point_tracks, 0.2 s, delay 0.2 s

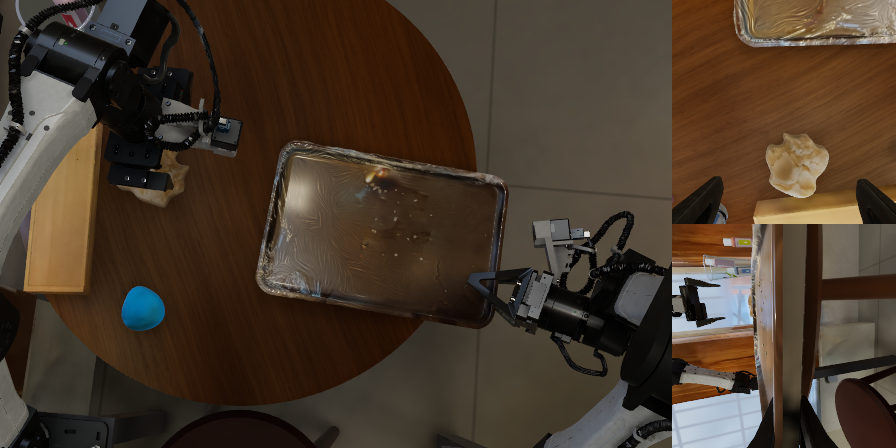R 183 75 1084, -90 -32 29, 20 28 94, 14. L -192 -93 996, 23 24 94, -19 96 -20, 93. Camera 1091, 0 -19 -98
0: (569.7, 314.8, 1.049)
1: (477.6, 279.1, 1.068)
2: (478.8, 284.6, 1.100)
10: (126.3, 107.8, 0.883)
11: (162.6, 190.9, 0.985)
12: (184.2, 100.4, 1.007)

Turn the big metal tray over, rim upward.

0: (571.9, 310.4, 1.054)
1: (481.0, 274.5, 1.081)
2: (482.1, 277.1, 1.100)
10: (126.1, 107.7, 0.883)
11: (162.5, 191.1, 0.985)
12: (184.3, 100.3, 1.007)
